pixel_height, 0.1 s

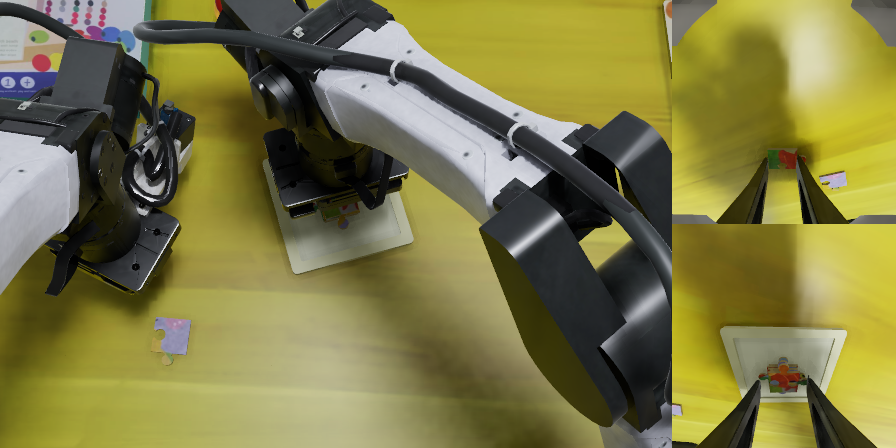R -12 827 292, 1 100 -2, 96 -1 28, 45. L -190 839 238, 1 100 -1, 89 -1 -45, 28. Camera 853, -1 95 31, 100 2 0

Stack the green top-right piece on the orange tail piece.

R335190030501500501501 L126260013500500500495
